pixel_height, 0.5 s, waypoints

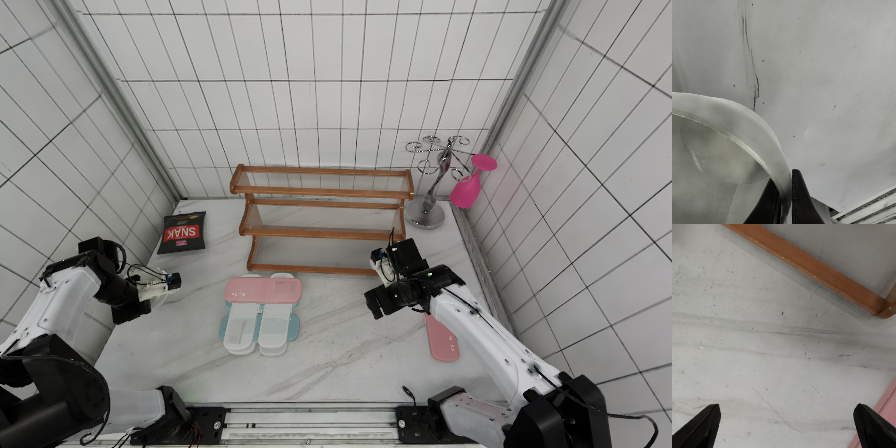R 130 672 319, -21 92 32, 89 5 45, 92. L -494 682 292, -7 99 12, 49 14 -86, 9. Camera 791, 0 76 65, 100 0 0

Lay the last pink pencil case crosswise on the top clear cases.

R446310082494562493501 L145309108500500500491
